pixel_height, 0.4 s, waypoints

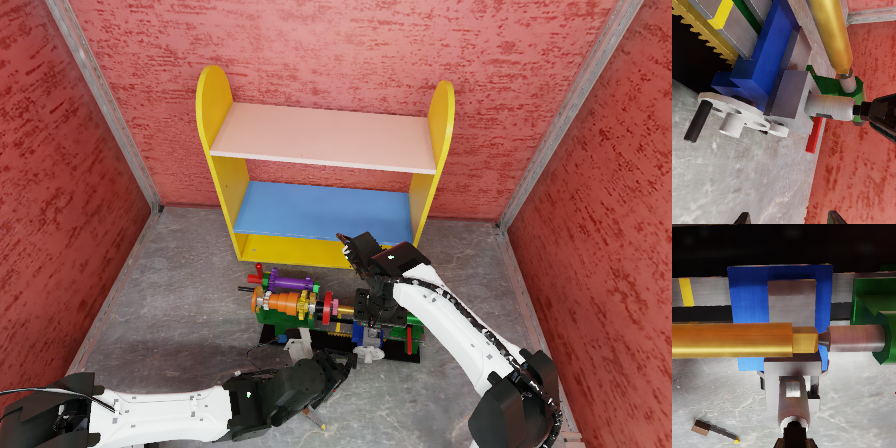R 105 703 337, 0 100 8, 99 1 -13, 11. L 40 730 261, 66 48 57, 42 -87 25, 36. Camera 882, 2 75 66, 100 -3 0

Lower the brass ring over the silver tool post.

R375323178500500500522 L345363152500500500501
